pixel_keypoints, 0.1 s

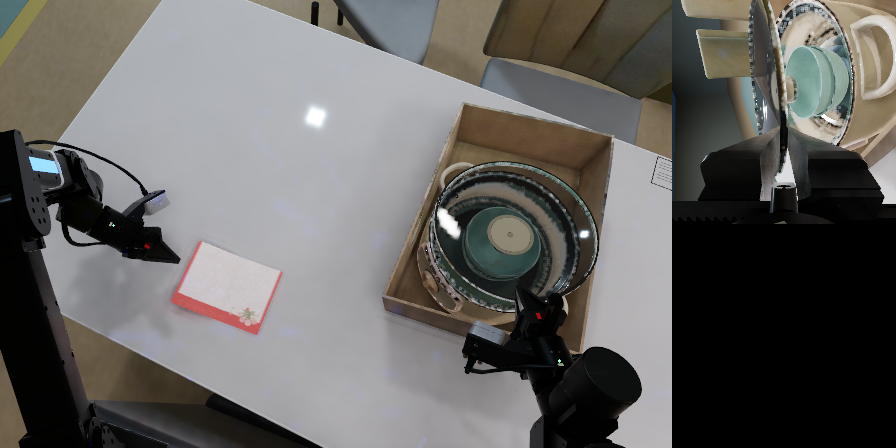R 259 98 707, -4 -68 73, 2 73 68, 6. L -297 63 913, 65 47 59, -67 -1 74, 24. Camera 919, 0 -34 -94

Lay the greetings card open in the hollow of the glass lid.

R706723545682603538679615533 L284514512339561506348562511
